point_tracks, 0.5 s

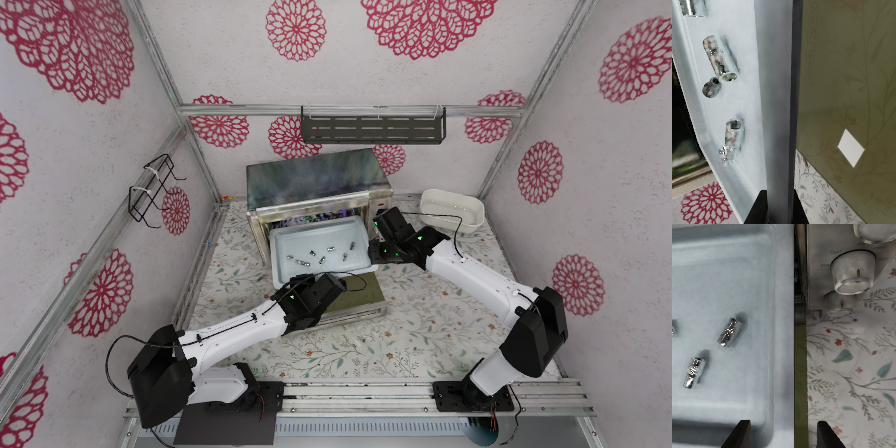R 121 82 827, -23 14 96, 97 -7 24, 41. L -97 167 817, -18 -22 96, 13 96 24, 11. Camera 886, -1 -64 -77
0: (394.5, 249.9, 0.711)
1: (367.3, 252.9, 0.820)
2: (386.4, 250.9, 0.834)
10: (305.9, 301.1, 0.702)
11: (303.5, 286.1, 0.821)
12: (301.9, 276.5, 0.814)

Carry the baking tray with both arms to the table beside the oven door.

0: (388.5, 249.0, 0.743)
1: (362.5, 251.4, 0.851)
2: (380.8, 249.6, 0.866)
10: (305.9, 301.1, 0.702)
11: (303.2, 284.5, 0.820)
12: (302.2, 278.2, 0.815)
